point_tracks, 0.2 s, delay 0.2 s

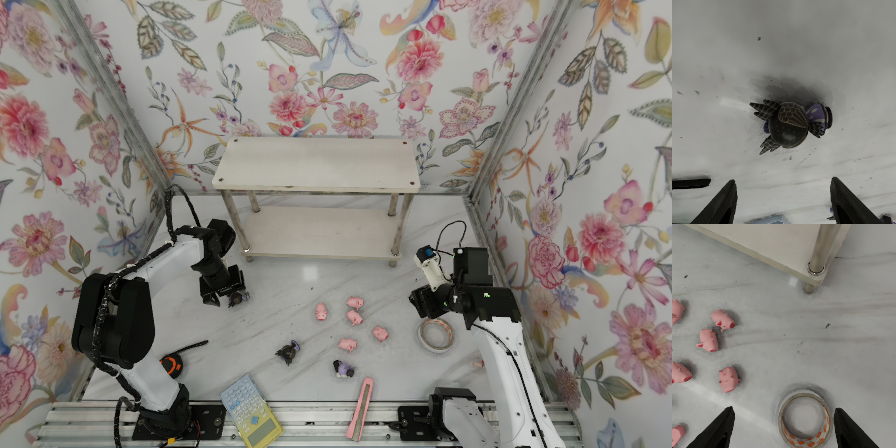R 215 167 775, -23 14 96, 91 -32 27, 69. L -289 203 884, 11 69 71, 93 -32 17, 67. Camera 876, 0 -64 -77
0: (454.6, 297.4, 0.659)
1: (409.5, 300.5, 0.763)
2: (440.6, 286.5, 0.786)
10: (214.1, 272.4, 0.799)
11: (246.2, 292.5, 0.891)
12: (214.8, 303.8, 0.877)

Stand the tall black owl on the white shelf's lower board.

0: (454.6, 297.3, 0.659)
1: (409.3, 300.6, 0.763)
2: (440.8, 286.4, 0.786)
10: (211.3, 270.5, 0.804)
11: (243.6, 286.2, 0.904)
12: (216.9, 307.4, 0.869)
